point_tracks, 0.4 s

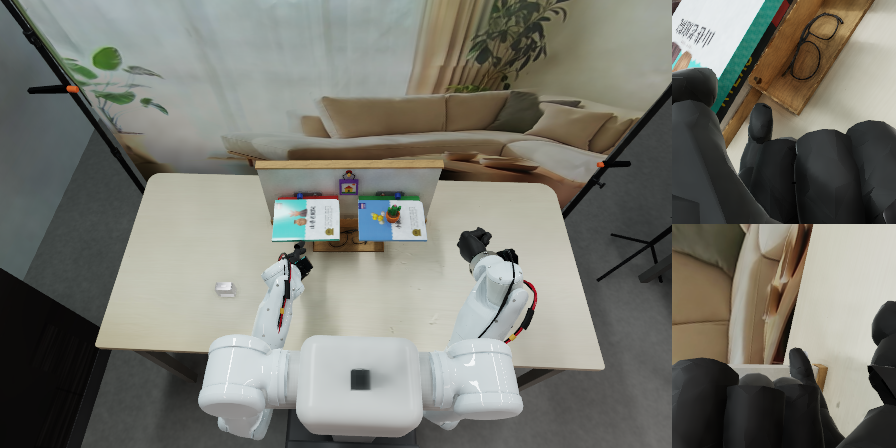R 419 45 1142, 63 0 78, 55 71 -44, 58, tips -22 -117 200, -18 -186 197, -20 -127 109, -5 -129 101, 11 -124 92. L -99 70 1246, 27 -80 54, 7 58 82, 31, tips -26 117 190, -27 156 185, -34 122 110, -15 126 104, -3 128 97. Camera 1277, -2 -52 -85
0: (469.1, 241.5, 1.049)
1: (475.3, 230.1, 1.159)
2: (494.9, 250.2, 1.125)
3: (-0.022, -0.117, 0.200)
4: (-0.018, -0.186, 0.197)
5: (-0.020, -0.127, 0.109)
6: (-0.005, -0.129, 0.101)
7: (0.011, -0.124, 0.092)
10: (290.8, 281.1, 1.181)
11: (304.8, 251.3, 1.267)
12: (302.6, 242.5, 1.226)
13: (-0.026, 0.117, 0.190)
14: (-0.027, 0.156, 0.185)
15: (-0.034, 0.122, 0.110)
16: (-0.015, 0.126, 0.104)
17: (-0.003, 0.128, 0.097)

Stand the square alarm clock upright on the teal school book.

0: (469.0, 241.4, 1.049)
1: (474.9, 229.6, 1.160)
2: (495.2, 250.6, 1.124)
3: (-0.022, -0.118, 0.200)
10: (269.8, 285.5, 1.172)
11: (289.7, 255.2, 1.250)
12: (289.1, 247.7, 1.202)
14: (-0.027, 0.155, 0.185)
